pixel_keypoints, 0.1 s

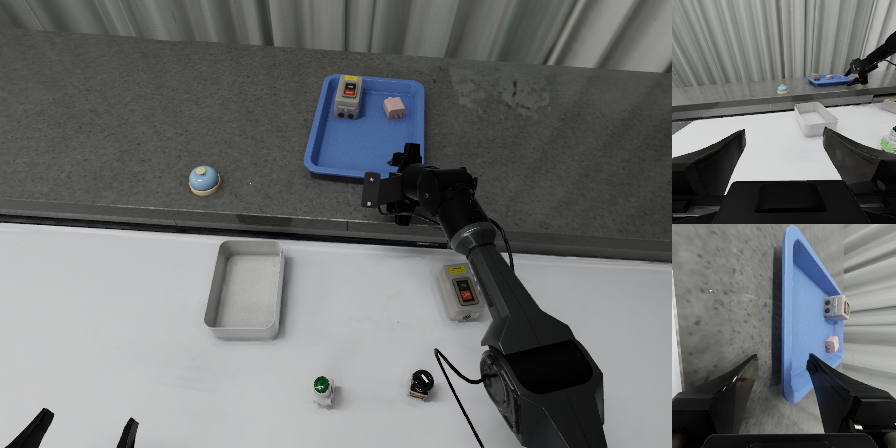R 108 -85 743, -24 -22 95, 10 -97 -20, 56. L -306 248 469, 9 -73 68, 99 13 0, 100. Camera 689, 0 -58 -82

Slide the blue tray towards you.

R586426465555434468560385465
